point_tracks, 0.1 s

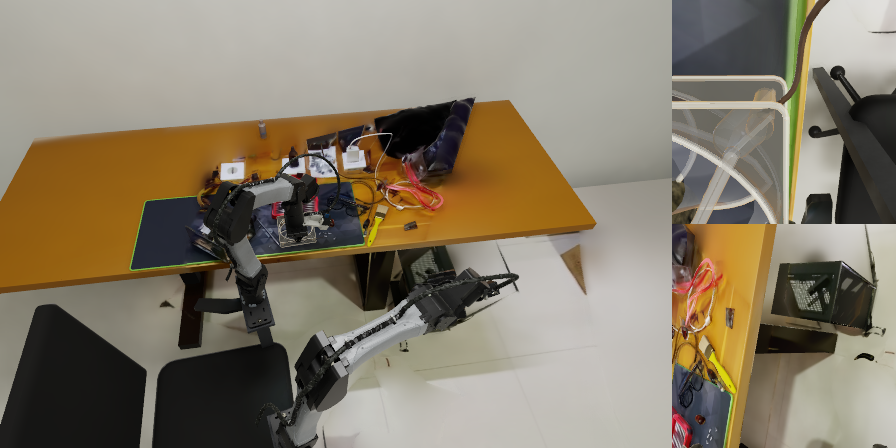R 277 162 1033, 29 -10 95, 27 96 2, 71. L -126 49 1386, 2 65 76, 18 74 -65, 4. Camera 1152, 0 -65 -76
0: (445.9, 303.1, 0.919)
1: (443.1, 271.6, 1.032)
2: (453.0, 307.0, 1.034)
10: (294.4, 214.6, 1.295)
11: (298.4, 241.6, 1.378)
12: (297.5, 236.1, 1.393)

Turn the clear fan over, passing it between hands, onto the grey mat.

0: (446.5, 289.2, 0.943)
1: (442.0, 254.6, 1.049)
2: (451.0, 287.5, 1.063)
10: (292.9, 209.4, 1.280)
11: (300.6, 236.3, 1.363)
12: (299.7, 231.8, 1.376)
